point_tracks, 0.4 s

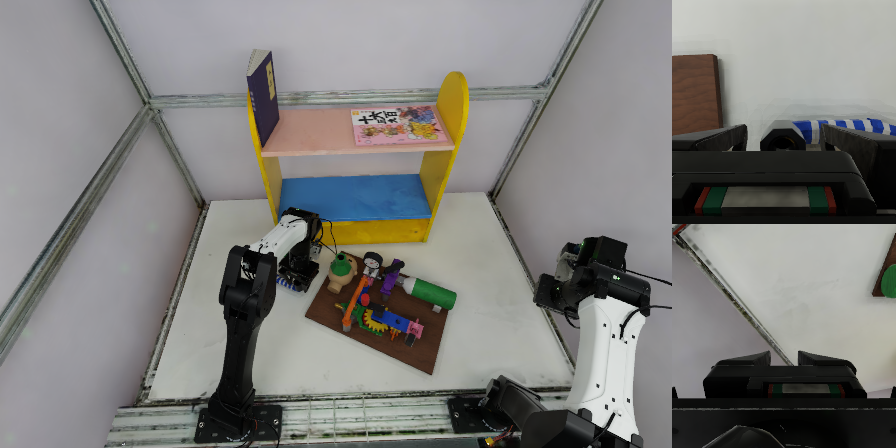R 487 174 703, 24 31 92, -89 -32 33, 27. L -115 185 934, -10 79 60, -88 -35 31, 54. Camera 877, -2 -65 -76
0: (573.7, 295.2, 0.592)
1: (560.2, 304.1, 0.695)
2: (537.4, 296.0, 0.711)
10: (299.4, 255.9, 0.862)
11: (287.9, 279.8, 0.946)
12: (308.5, 289.8, 0.923)

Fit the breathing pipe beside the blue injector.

0: (573.7, 295.2, 0.592)
1: (560.1, 304.1, 0.696)
2: (537.5, 296.0, 0.711)
10: (299.3, 256.2, 0.862)
11: (288.4, 279.9, 0.947)
12: (309.2, 289.7, 0.924)
